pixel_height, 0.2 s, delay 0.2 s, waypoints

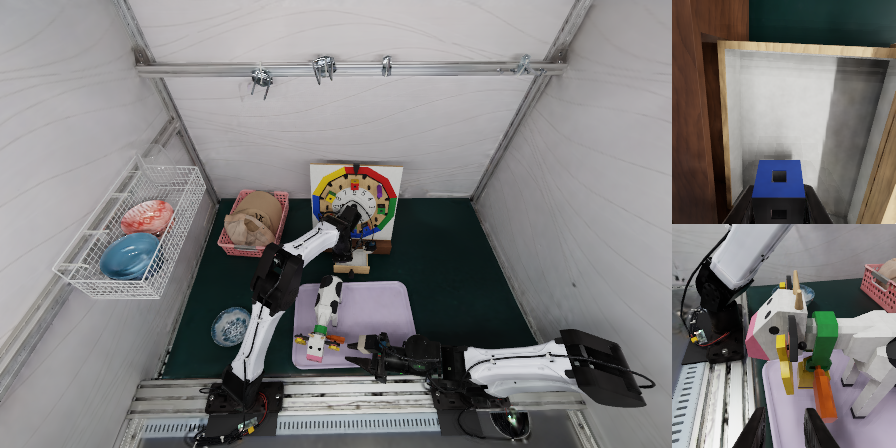R 40 735 191, -94 27 20, 20 -2 98, 27. L 33 838 552, 15 96 25, 3 24 -97, 25. Camera 881, 0 77 64, 100 0 0

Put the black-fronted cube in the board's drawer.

R351353146499500500501 L345256034501500501490
